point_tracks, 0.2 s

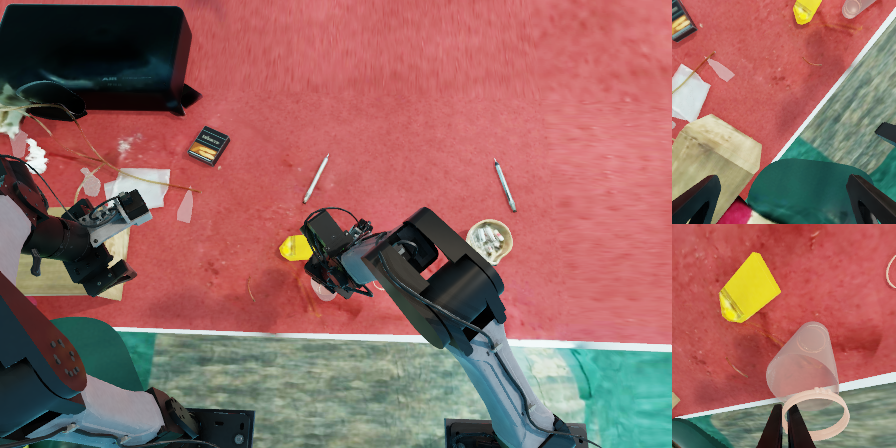R -21 102 987, -24 19 95, 80 59 9, 6. L -355 45 791, 23 20 95, 57 77 -29, 91. Camera 1105, 0 -35 -94
0: (340.5, 268.2, 0.873)
1: (320.4, 270.9, 0.986)
2: (330.6, 278.3, 0.988)
10: (59.5, 239.7, 0.676)
11: (131.8, 279.5, 0.774)
12: (101.5, 225.6, 0.807)

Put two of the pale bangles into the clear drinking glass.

0: (335.8, 267.3, 0.877)
1: (316.3, 270.2, 0.989)
2: (324.3, 275.8, 0.992)
10: (59.6, 239.9, 0.676)
11: (132.1, 279.8, 0.774)
12: (101.5, 225.5, 0.807)
